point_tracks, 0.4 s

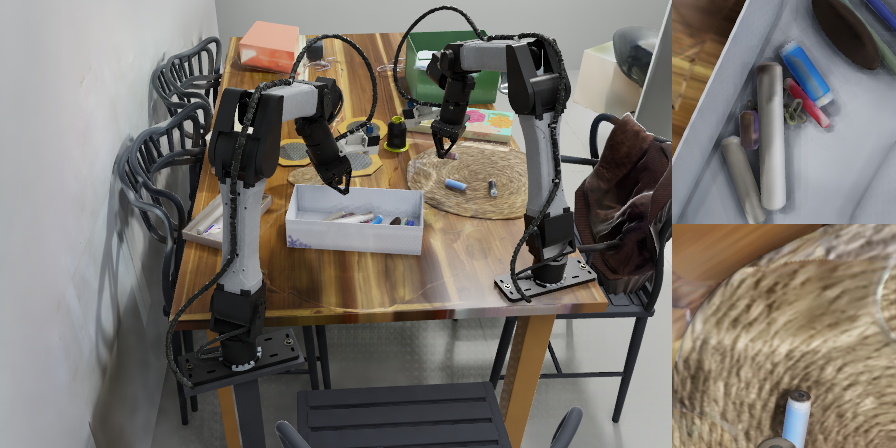R 252 -168 1526, -11 79 60, 45 -50 74, 16. L 11 -81 1366, 33 64 69, 36 59 -72, 33. Camera 873, -1 -80 -60
0: (454.4, 106.6, 1.453)
1: (440.7, 155.7, 1.513)
2: (445.7, 149.3, 1.539)
10: (321.2, 144.1, 1.282)
11: (345.7, 192.4, 1.347)
12: (336.6, 178.5, 1.385)

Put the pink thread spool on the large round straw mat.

0: (466.5, 103.5, 1.487)
1: (452.1, 150.1, 1.553)
2: (456.2, 144.1, 1.576)
10: (324.5, 147.5, 1.293)
11: (345.9, 196.0, 1.359)
12: (336.6, 182.2, 1.395)
